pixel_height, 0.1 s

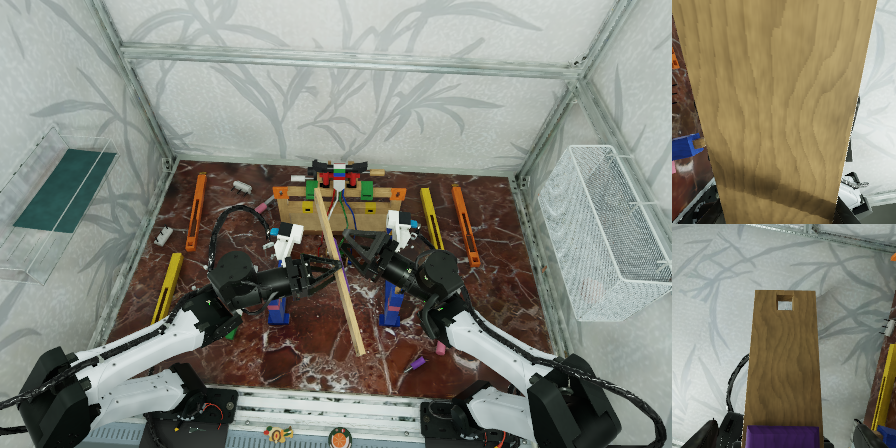R 26 657 415, -86 -16 48, -6 97 23, 75. L 1 667 357, 97 -1 26, 5 -97 -22, 55. Camera 967, 0 82 57, 100 0 0

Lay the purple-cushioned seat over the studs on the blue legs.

R338238314500500500499 L335270301500500500459
